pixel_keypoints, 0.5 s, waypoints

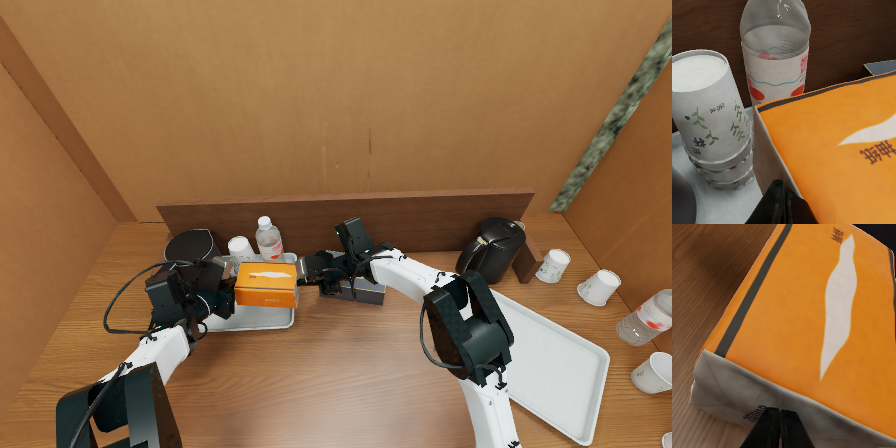R -87 145 798, -87 36 34, -24 -90 37, 0. L -242 140 784, 41 -31 86, 90 29 -33, 0. Camera 820, -2 -69 -73

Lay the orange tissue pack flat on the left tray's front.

R477572520437598518435586517 L345640544390605529385600531
